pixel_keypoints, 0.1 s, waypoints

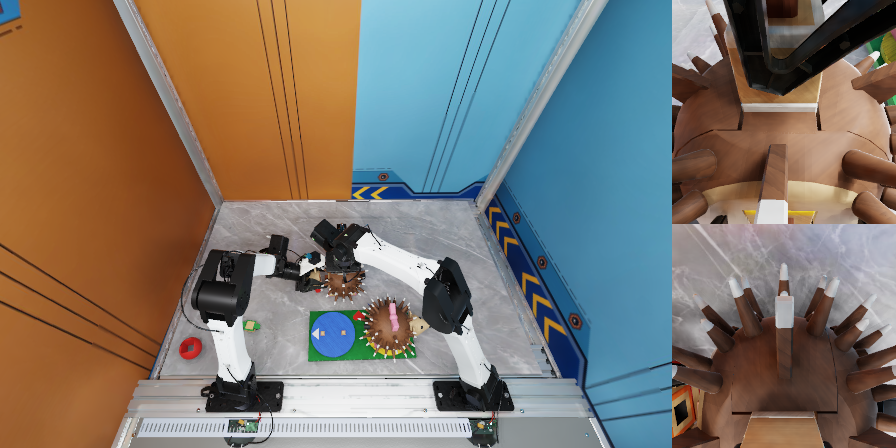R 20 136 889, -1 34 94, 100 -4 2, 31. L -41 181 930, 90 25 36, 4 77 -64, 59. Camera 884, -1 -65 -76

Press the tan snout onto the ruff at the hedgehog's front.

R507550500503563500509562500 L454570500488587515488573486
